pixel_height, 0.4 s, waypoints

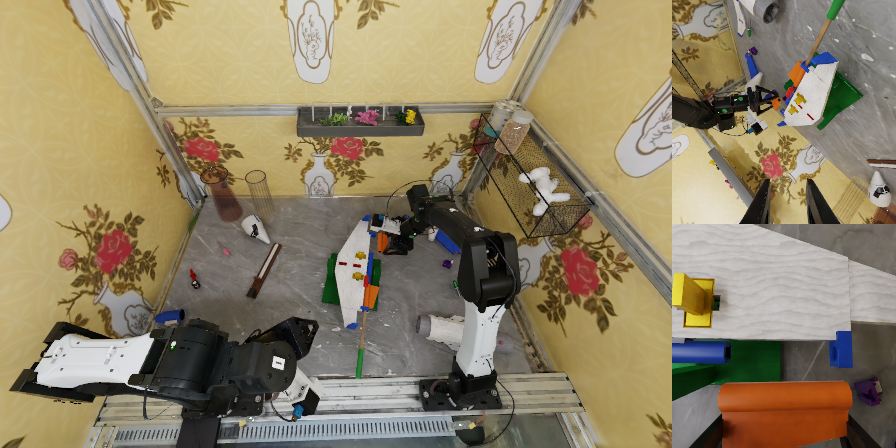R 168 740 533, -52 85 11, 16 -3 99, 70. L -56 539 184, 54 62 57, -71 70 -9, 24. Camera 849, 0 77 64, 100 0 0

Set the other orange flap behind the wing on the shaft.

R388246097496501497497 L308329310500500500501
